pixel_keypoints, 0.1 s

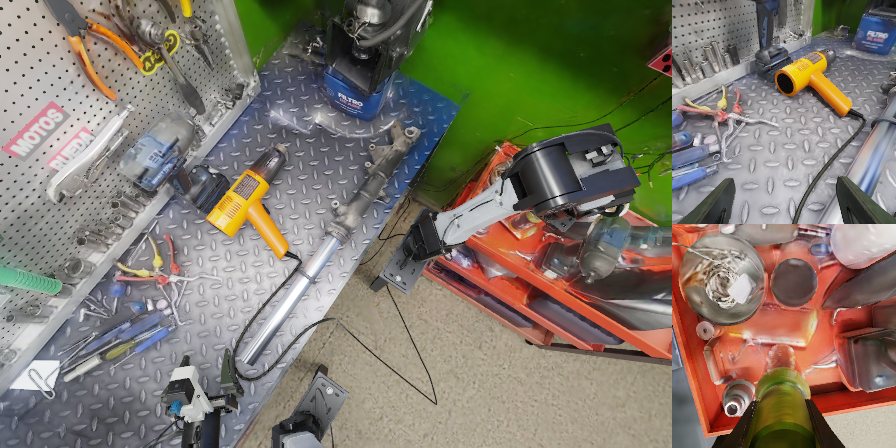R 534 -32 883, 22 5 97, 72 66 -20, 32. L -234 246 620, -14 -79 59, 99 -14 4, 72. Camera 804, 0 -28 -96

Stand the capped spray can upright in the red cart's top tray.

R718478521696482515702488523 L366814500400695500346707500
